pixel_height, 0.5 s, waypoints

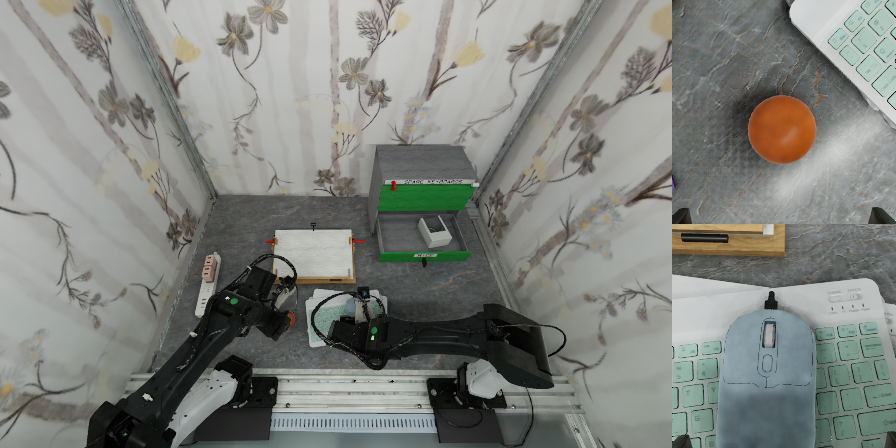R 89 800 285, -1 76 65, 100 -3 4, 85. L -158 776 278, 21 94 25, 79 -1 -62, 80. Camera 878, 1 78 63, 100 -2 0

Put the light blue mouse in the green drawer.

R357316053499500503501 L276318103500500500501
